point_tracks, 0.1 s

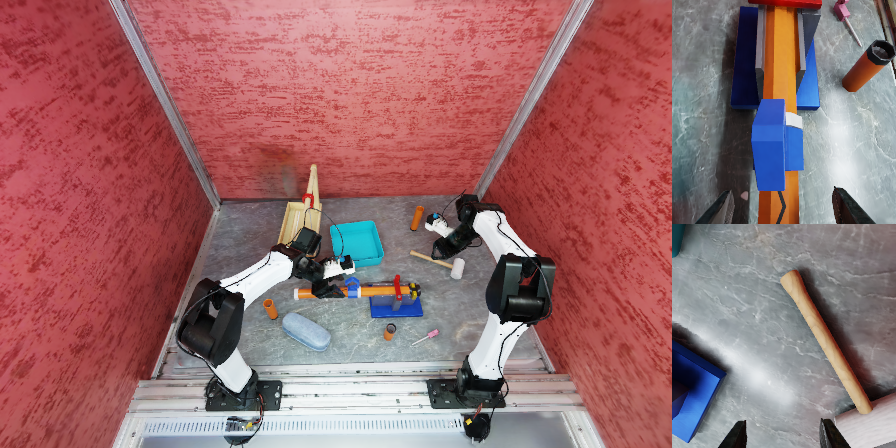R 351 102 922, -25 53 81, 83 -32 46, 43. L 13 194 840, 71 49 50, 2 70 -71, 57. Camera 888, 0 -64 -77
0: (461.0, 236.6, 0.824)
1: (433.0, 257.5, 0.907)
2: (445.1, 250.7, 0.936)
10: (310.9, 270.8, 0.780)
11: (340.5, 297.8, 0.813)
12: (339.8, 276.1, 0.868)

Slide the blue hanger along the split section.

0: (468.5, 240.2, 0.845)
1: (439.4, 260.3, 0.925)
2: (447.2, 250.1, 0.961)
10: (310.9, 270.0, 0.779)
11: (340.8, 296.6, 0.812)
12: (340.0, 274.7, 0.867)
